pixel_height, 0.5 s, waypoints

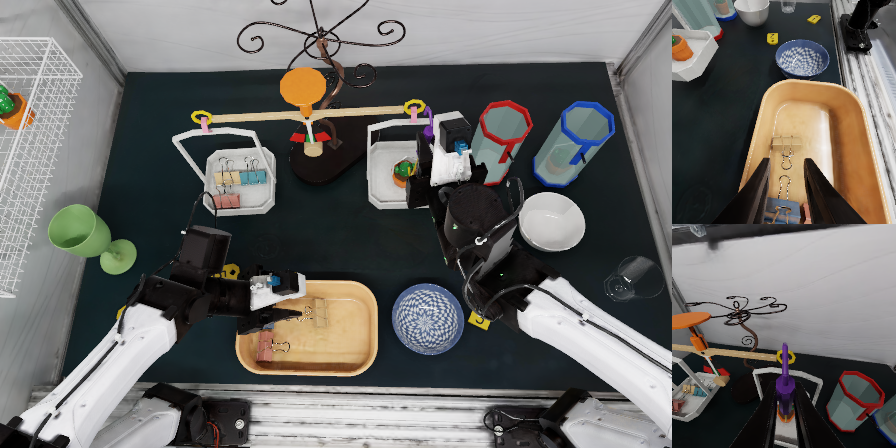R 95 572 369, -18 9 98, 98 1 18, 14. L -123 771 183, 76 65 6, 9 -1 -100, 32. Camera 876, -6 92 39, 100 7 0

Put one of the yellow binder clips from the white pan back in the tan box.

R429140304500500500486 L292302115500500500501
